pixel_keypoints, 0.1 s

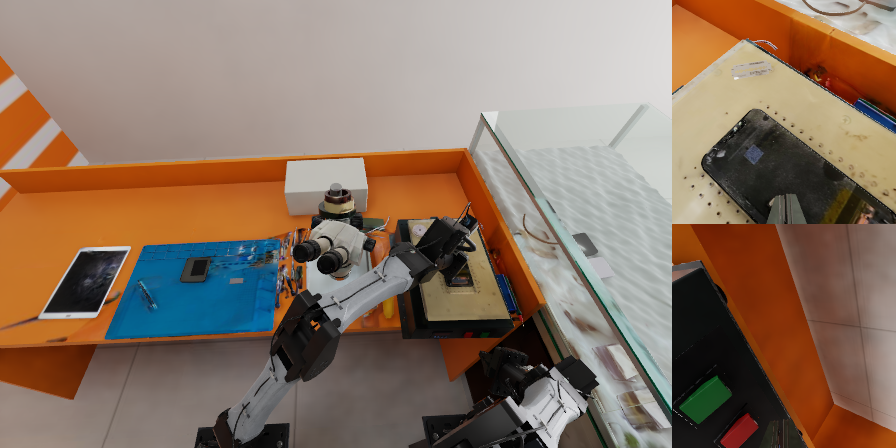R 368 326 761, -18 -7 98, -29 96 1, 4. L 301 73 787, 62 -3 78, 64 59 -49, 3. Camera 841, -2 -63 -78

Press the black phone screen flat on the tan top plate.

R686736496650688497648698497 L599556540619554536615548532
